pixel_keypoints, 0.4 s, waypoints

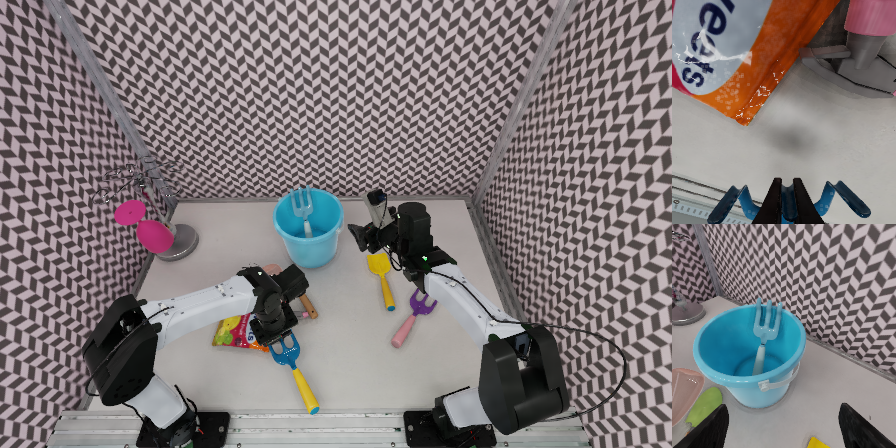R 69 -9 811, -56 -36 74, 80 -48 37, 77. L -143 292 810, 5 69 73, 86 -40 32, 9. Camera 881, -1 -64 -77

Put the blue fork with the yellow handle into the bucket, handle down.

R579535479526533474554498488 L433628452445655464437662467
